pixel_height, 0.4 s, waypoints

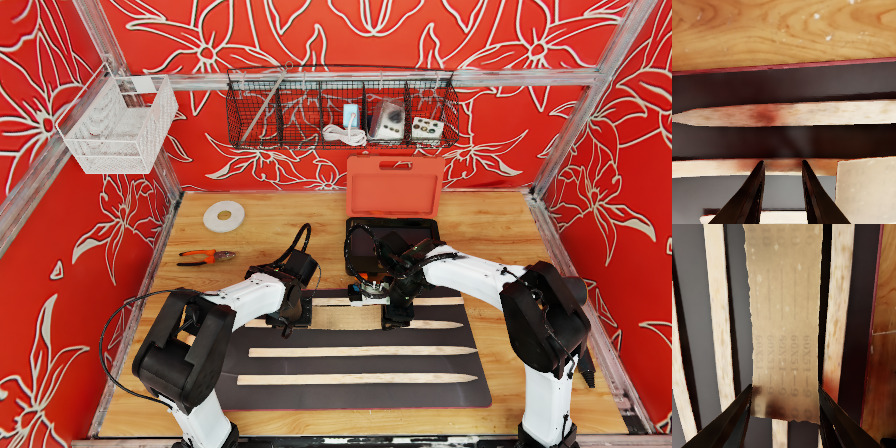R 110 833 419, -26 96 -3, 3 4 100, 58. L -113 855 417, 0 98 20, 100 1 -1, 37. Camera 875, -1 76 65, 100 1 0

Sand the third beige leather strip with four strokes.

R385315042501500499484 L293325009498500501501
